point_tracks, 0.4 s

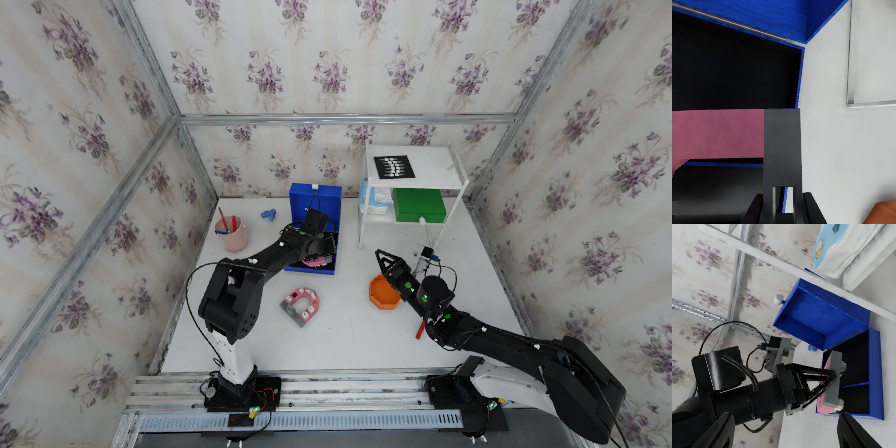R 133 96 775, -53 -63 56, 34 44 83, 63. L -32 85 942, 29 16 94, 94 -25 -25, 21. Camera 882, 1 -63 -77
0: (411.8, 290.1, 0.708)
1: (379.6, 252.4, 0.740)
2: (385.4, 262.4, 0.810)
10: (314.1, 245.5, 0.829)
11: (332.4, 247.3, 0.937)
12: (321.3, 249.9, 0.947)

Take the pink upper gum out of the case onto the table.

0: (398.3, 288.4, 0.687)
1: (367.4, 248.8, 0.718)
2: (365.0, 264.5, 0.778)
10: (309.0, 246.2, 0.785)
11: (338.4, 240.3, 0.869)
12: (334.6, 243.5, 0.881)
